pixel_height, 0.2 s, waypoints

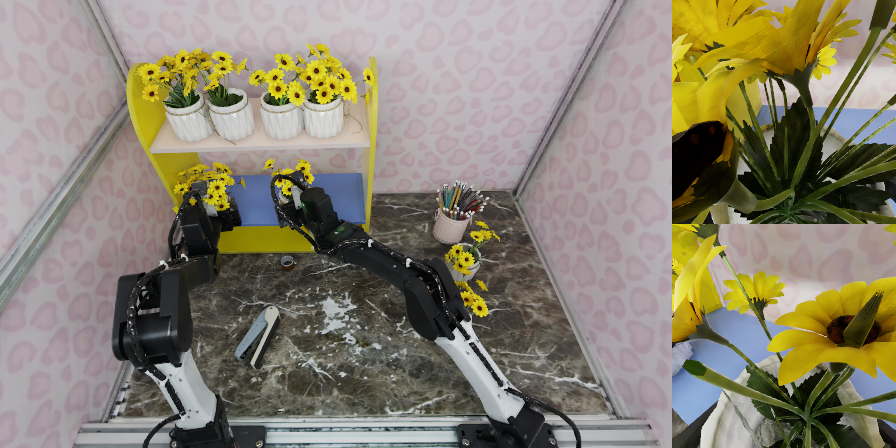R -127 688 665, -49 27 83, 86 1 51, 94. L -338 684 648, -13 18 97, 99 -1 13, 94. Camera 881, -1 77 64, 100 1 0

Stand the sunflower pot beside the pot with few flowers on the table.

R294200186499499497501 L216205186499500500501
